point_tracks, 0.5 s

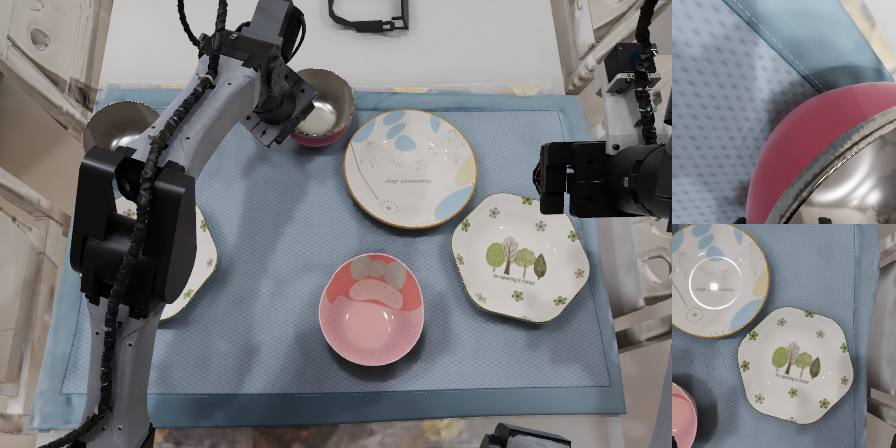R 249 -47 611, -5 -11 99, 100 -2 4, 93. L -65 -149 918, 19 14 97, 68 -73 -3, 31. Camera 850, 3 -38 -92
0: (655.6, 180.7, 0.492)
1: (531.2, 177.6, 0.609)
2: (643.6, 175.1, 0.614)
10: (268.4, 96.6, 0.801)
11: (304.3, 111.1, 0.917)
12: (280.7, 136.5, 0.919)

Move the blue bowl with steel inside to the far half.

0: (655.6, 180.8, 0.492)
1: (531.2, 177.6, 0.609)
2: (643.7, 175.2, 0.614)
10: (250.7, 90.3, 0.758)
11: (287.2, 114.0, 0.875)
12: (259.9, 138.7, 0.873)
